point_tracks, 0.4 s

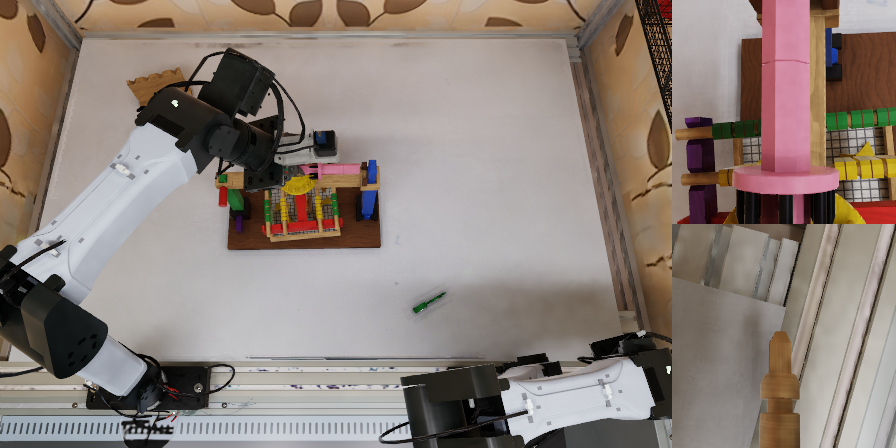R 456 232 742, 39 21 90, 25 91 -32, 22. L -61 -88 722, 50 14 85, 2 98 -18, 16. Camera 856, 0 -33 -94
0: (632.2, 374.3, 0.634)
1: (612.9, 354.9, 0.749)
2: (624.4, 381.0, 0.735)
10: (246.1, 146.3, 0.619)
11: (297.2, 179.2, 0.719)
12: (297.1, 157.3, 0.725)

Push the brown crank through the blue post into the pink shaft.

0: (630.3, 348.1, 0.622)
1: (615.6, 326.5, 0.733)
2: (624.8, 337.2, 0.727)
10: (246.1, 146.3, 0.619)
11: (297.2, 174.3, 0.720)
12: (297.1, 162.1, 0.724)
